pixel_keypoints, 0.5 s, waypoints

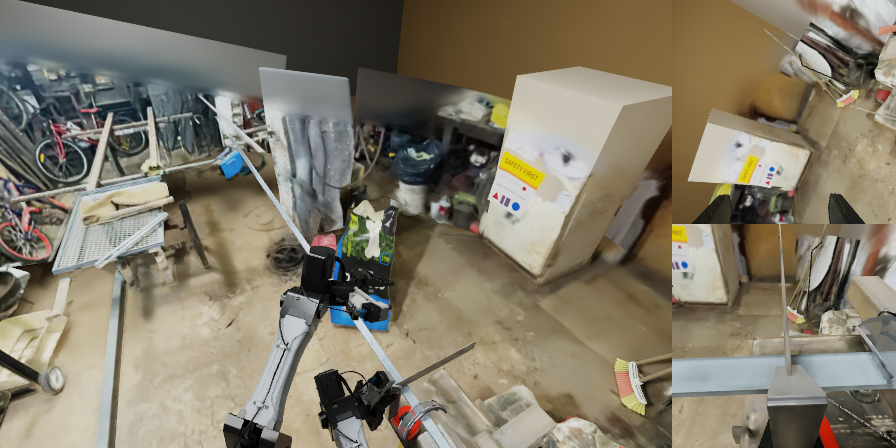R 148 451 893, 87 -4 50, 44 51 -73, 12. L 121 165 785, 97 9 24, -13 98 15, 55. Camera 1067, 0 -78 -62

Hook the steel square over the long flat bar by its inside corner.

R518776501553749497557759507 L502603500549631500554581499
